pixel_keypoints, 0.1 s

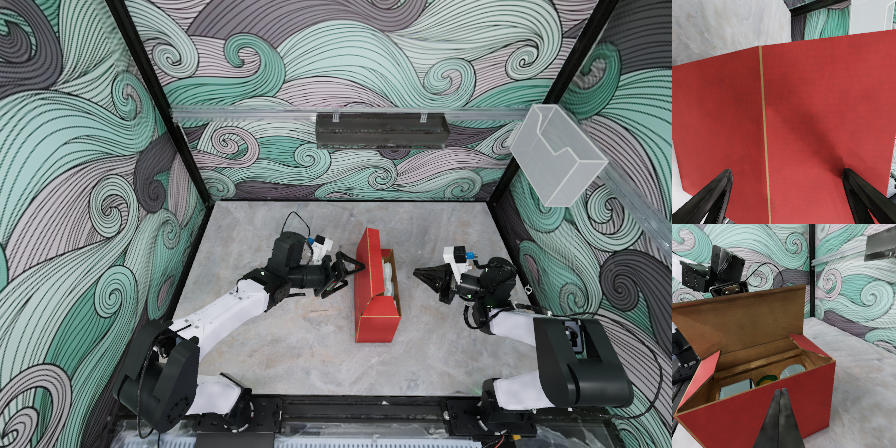R 215 126 783, -95 -23 22, 32 -64 70, 0. L 38 132 771, 88 7 46, 41 -58 -70, 90. Camera 884, 0 -65 -76

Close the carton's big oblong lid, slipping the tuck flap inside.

R632590490583580481584570478 L479570481532560506504590500
